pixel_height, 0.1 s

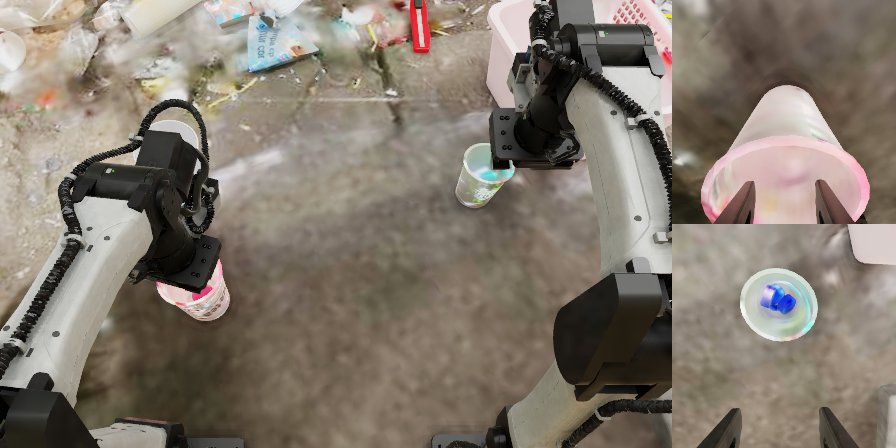R 239 614 371, 1 99 15, 100 -1 -1, 48. L -199 700 241, 0 100 1, 96 1 -26, 37. Camera 817, 0 91 41, 100 0 0

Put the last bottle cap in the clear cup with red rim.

R514162203500500500501 L178272168498495500499
